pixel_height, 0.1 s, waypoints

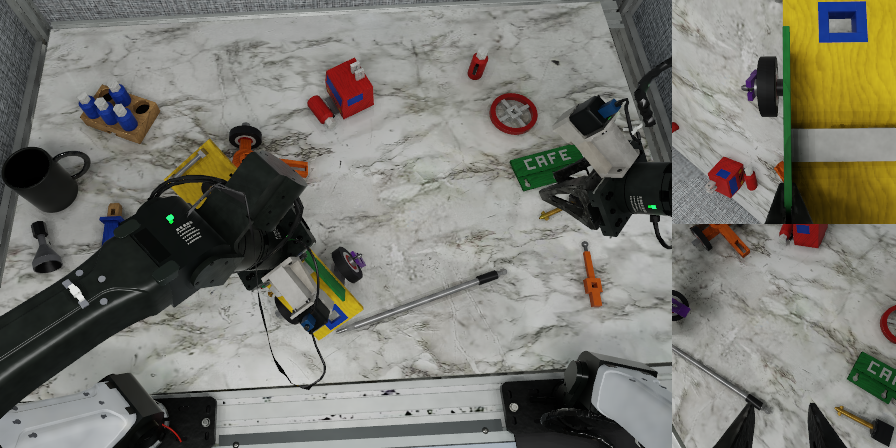R 273 584 290, -57 72 39, 65 11 75, 35. L -57 638 230, 35 88 30, -77 46 -44, 4. Camera 790, -1 93 38, 100 1 0

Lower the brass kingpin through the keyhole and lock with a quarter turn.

R579191206502517492501 L298246152500500500496
